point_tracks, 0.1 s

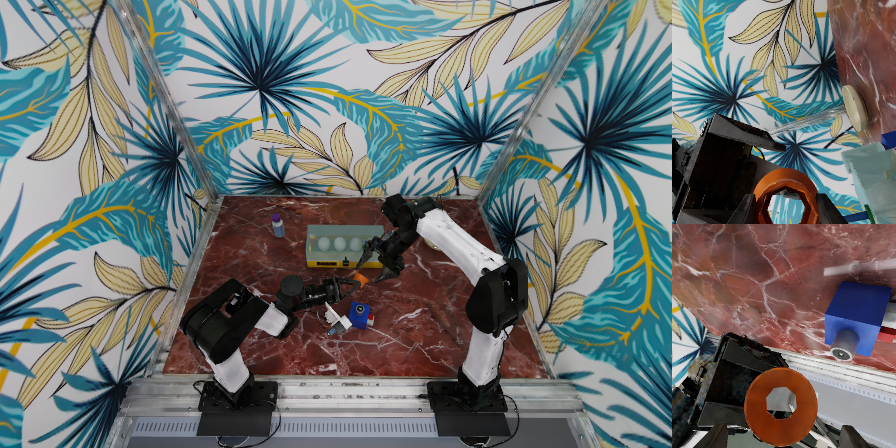R 90 135 782, -60 70 39, 79 61 11, 64. L 56 173 787, 97 -21 15, -8 32 94, 34. Camera 889, 1 -62 -78
0: (397.7, 243.3, 0.735)
1: (356.7, 263.3, 0.778)
2: (379.8, 280.9, 0.787)
10: (314.1, 296.1, 0.769)
11: (354.4, 286.4, 0.813)
12: (357.2, 284.2, 0.762)

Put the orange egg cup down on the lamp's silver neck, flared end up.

0: (394.5, 245.5, 0.742)
1: (353.9, 265.0, 0.785)
2: (377.1, 282.6, 0.794)
10: (314.1, 296.1, 0.769)
11: (354.5, 286.3, 0.810)
12: (357.0, 284.4, 0.765)
